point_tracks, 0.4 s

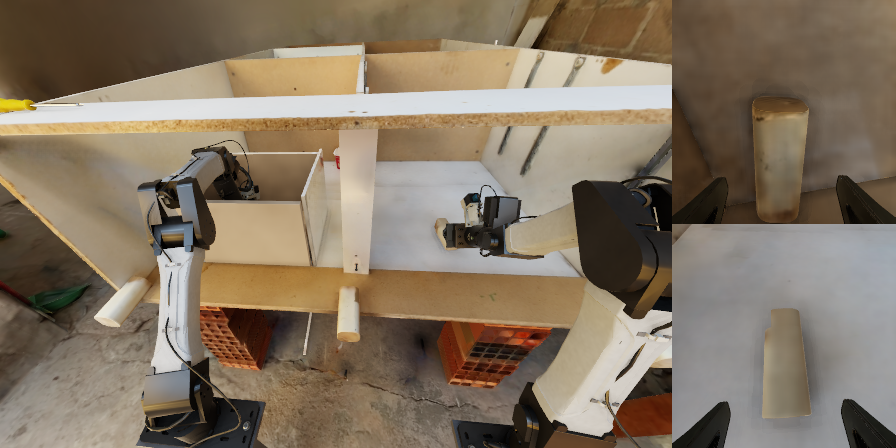R 373 27 715, 3 -6 100, 100 -3 -3, 80. L -297 3 780, 12 71 69, 96 9 -26, 79. Camera 565, -4 -78 -63
0: (482.1, 237.4, 0.596)
1: (442.1, 233.5, 0.717)
2: (475.3, 232.4, 0.714)
10: (231.1, 196.3, 0.698)
11: (259.6, 226.4, 0.768)
12: (233.7, 223.7, 0.793)

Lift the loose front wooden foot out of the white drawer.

0: (482.0, 237.4, 0.595)
1: (442.0, 233.6, 0.717)
2: (475.3, 232.5, 0.714)
10: (231.7, 197.0, 0.700)
11: (259.7, 227.4, 0.770)
12: (233.8, 224.4, 0.795)
